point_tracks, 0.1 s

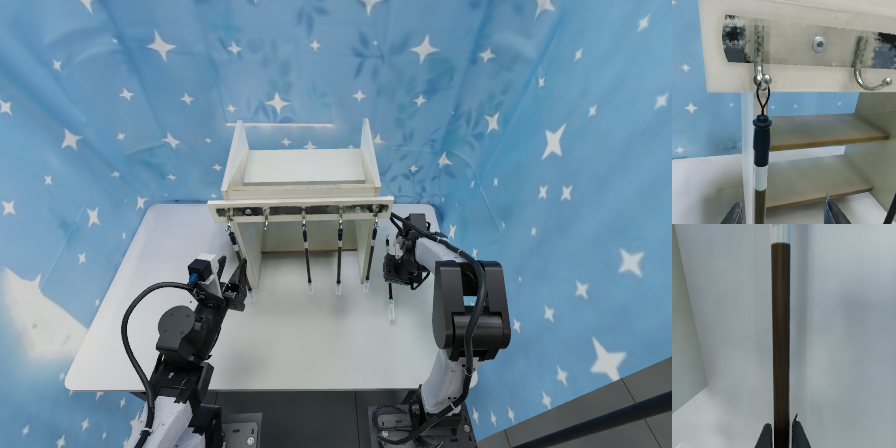R 154 153 935, -22 43 87, 97 20 15, 9. L -218 82 709, 21 -78 59, 98 13 -18, 42. Camera 849, 1 -65 -76
0: (408.9, 264.8, 0.830)
1: (386.3, 278.0, 0.932)
2: (396.1, 279.8, 0.937)
10: (208.3, 316.4, 0.638)
11: (246.5, 265.0, 0.703)
12: (219.5, 260.7, 0.715)

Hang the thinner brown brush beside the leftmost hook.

0: (418.0, 263.9, 0.770)
1: (392.7, 273.1, 0.878)
2: (399.7, 274.7, 0.881)
10: (210.0, 314.3, 0.625)
11: (260.9, 268.1, 0.670)
12: (235.6, 258.9, 0.703)
